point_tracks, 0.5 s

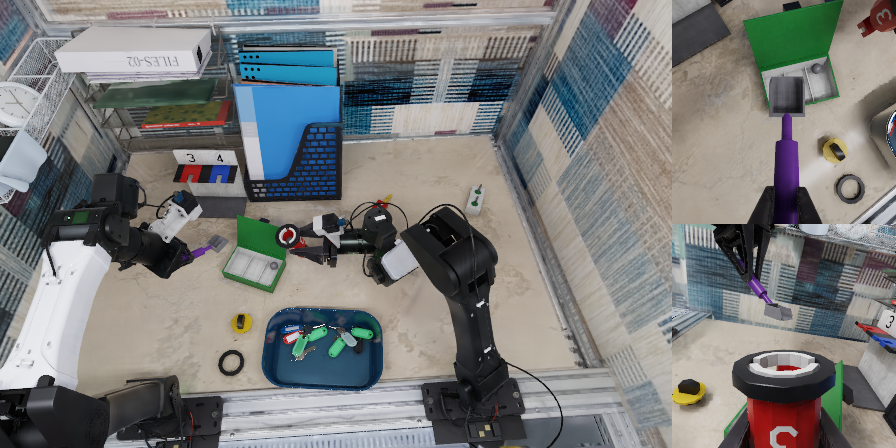R -89 40 877, -100 1 -5, -3 -91 41, 40. L -294 63 780, 30 22 93, 83 42 -37, 16. Camera 889, 0 -56 -83
0: (350.1, 241.7, 0.884)
1: (295.5, 255.0, 0.865)
2: (295.9, 229.6, 0.889)
10: (138.7, 246.4, 0.669)
11: (191.9, 260.6, 0.773)
12: (179.4, 252.4, 0.787)

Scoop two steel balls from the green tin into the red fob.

0: (350.1, 241.7, 0.884)
1: (295.6, 246.4, 0.873)
2: (295.7, 237.9, 0.881)
10: (146.1, 276.3, 0.785)
11: (190.2, 260.8, 0.894)
12: (182.9, 257.3, 0.898)
